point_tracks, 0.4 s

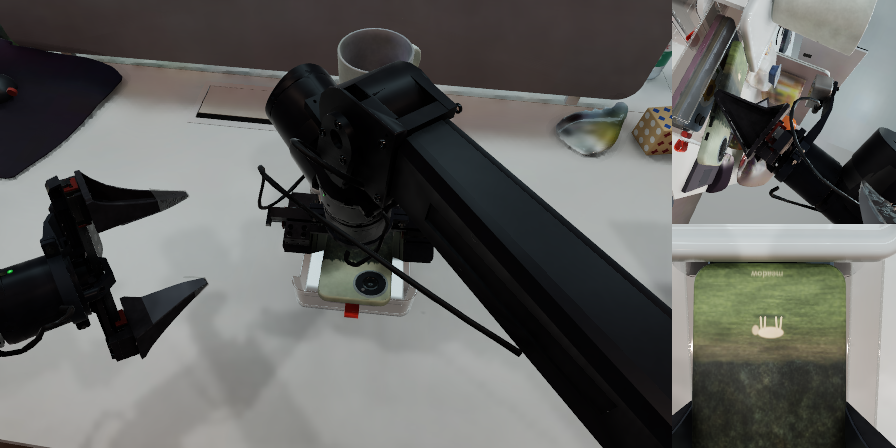R 25 23 523, 5 31 95, 99 8 -8, 74. L -138 18 431, 82 -33 46, -3 -84 -54, 88. Camera 601, 0 -59 -81
0: (358.2, 206.6, 0.409)
1: (316.3, 241.4, 0.526)
2: (402.7, 248.7, 0.519)
10: (33.3, 297.3, 0.376)
11: (169.4, 191.6, 0.403)
12: (193.9, 290.5, 0.460)

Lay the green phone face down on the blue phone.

0: (359.1, 191.8, 0.428)
1: (325.4, 227.5, 0.545)
2: (391.8, 233.1, 0.540)
10: (33.4, 297.2, 0.376)
11: (169.6, 191.7, 0.403)
12: (193.9, 290.6, 0.460)
